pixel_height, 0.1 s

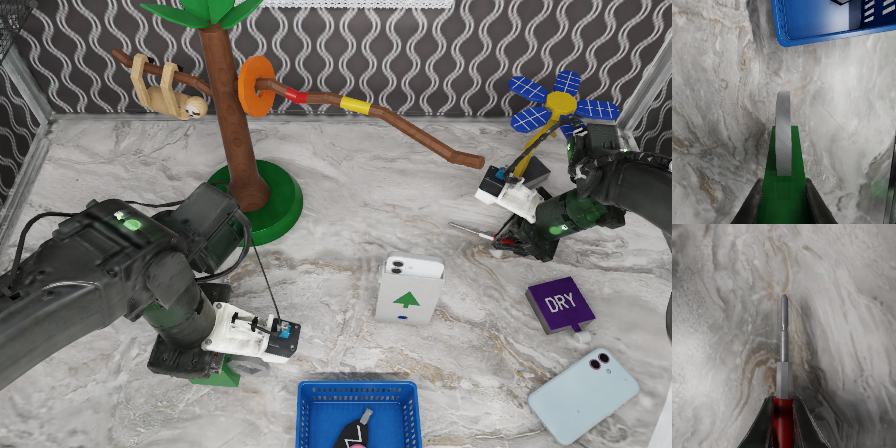R 267 678 442, -47 85 21, 49 5 87, 15. L -137 586 217, 12 99 -1, -14 0 -99, 27. Camera 714, 1 82 57, 100 -1 0

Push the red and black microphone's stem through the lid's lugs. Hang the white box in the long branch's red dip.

R528244076500485507485 L231342169498500478473
